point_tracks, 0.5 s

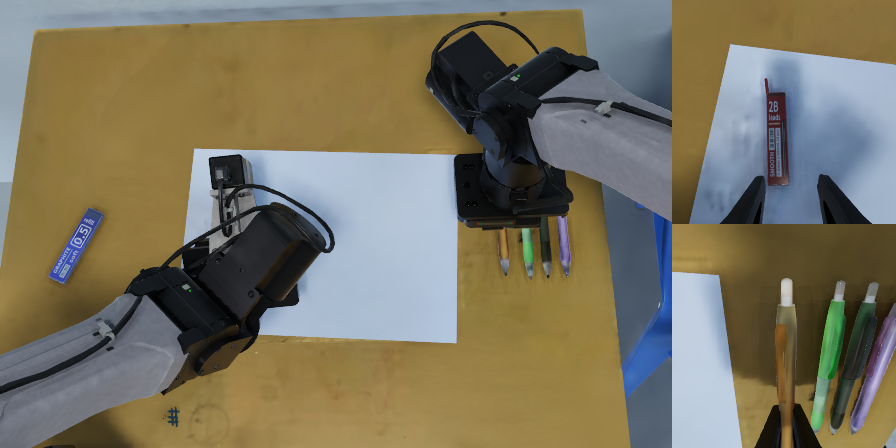R 171 -7 879, 8 35 93, 100 -4 -7, 9. L -86 25 874, 2 -29 96, 99 -10 -5, 40. Camera 871, -7 -33 -94
0: (515.2, 169.6, 0.767)
1: (487.5, 217.8, 0.880)
2: (516.4, 216.5, 0.878)
10: (236.8, 291.2, 0.759)
11: (281.0, 245.5, 0.872)
12: (223.6, 251.4, 0.875)

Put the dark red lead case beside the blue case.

0: (515.7, 169.8, 0.766)
1: (492.8, 218.1, 0.879)
2: (512.4, 217.2, 0.878)
10: (236.0, 298.1, 0.767)
11: (273.5, 243.6, 0.878)
12: (216.3, 251.9, 0.880)
